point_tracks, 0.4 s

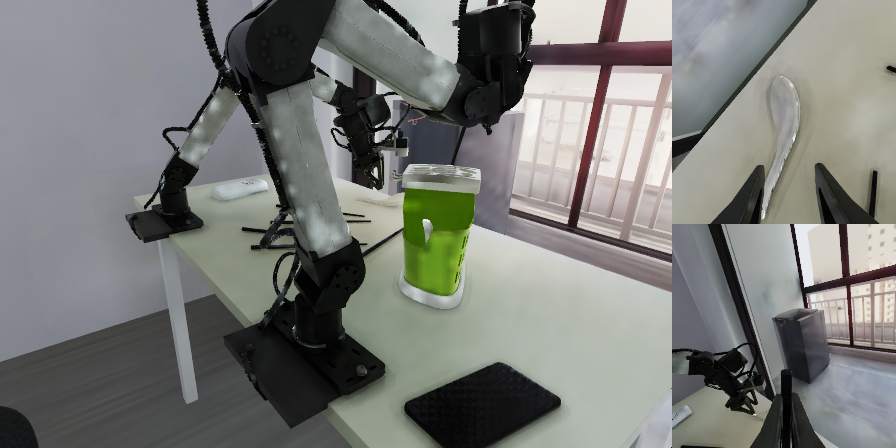R 250 -262 705, 20 -47 86, 96 26 -8, 7. L 117 -108 1120, 43 88 19, -22 31 -93, 39. Camera 362, 0 -93 -36
0: (493.9, 80.6, 0.602)
1: (477.1, 65.8, 0.706)
2: (493.0, 69.6, 0.704)
10: (360.8, 142.2, 1.098)
11: (378.3, 185.9, 1.093)
12: (381.0, 181.2, 1.148)

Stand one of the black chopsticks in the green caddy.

0: (481.9, 118.1, 0.624)
1: (467.8, 97.1, 0.727)
2: (480.4, 99.6, 0.725)
10: (347.8, 146.6, 1.144)
11: (367.4, 185.2, 1.114)
12: (377.0, 180.8, 1.160)
